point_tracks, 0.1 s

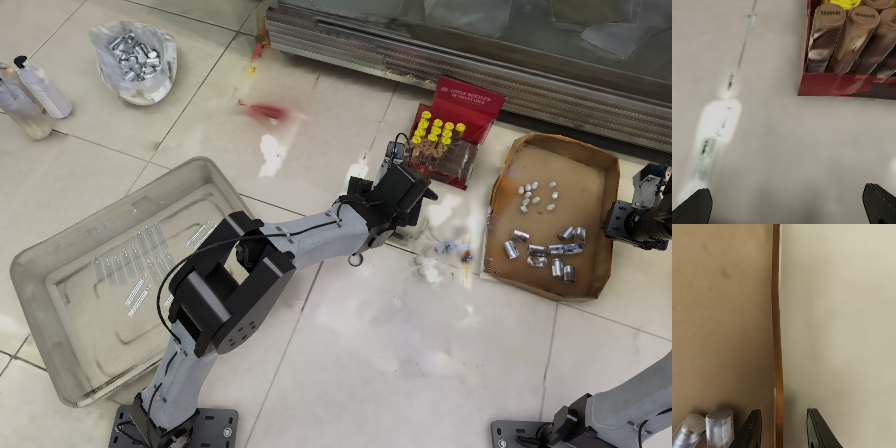R 547 8 845, 11 7 99, 94 31 -12, 30. L 98 -63 860, 16 -33 93, 97 22 -9, 92. Camera 800, 1 -45 -90
0: (652.5, 223.9, 0.726)
1: (601.5, 224.2, 0.848)
2: (627.3, 232.0, 0.842)
10: (381.4, 210.8, 0.749)
11: (412.9, 198.6, 0.855)
12: (357.8, 187.0, 0.865)

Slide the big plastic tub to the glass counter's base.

0: (663.2, 216.4, 0.700)
1: (607.8, 213.0, 0.822)
2: (634.9, 221.8, 0.817)
10: (365.4, 211.9, 0.717)
11: (401.5, 197.2, 0.821)
12: (343.8, 188.2, 0.835)
